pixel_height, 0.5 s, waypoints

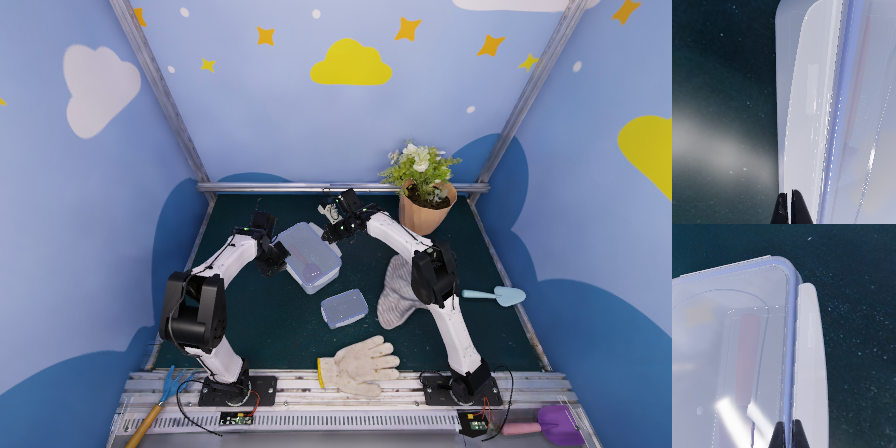R -29 775 576, -62 76 19, 68 40 61, 0. L -161 794 469, 27 94 23, 74 -35 57, 0. Camera 876, 1 77 64, 100 -1 0

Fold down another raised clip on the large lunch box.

R321245084493495500500 L292260086510505491500
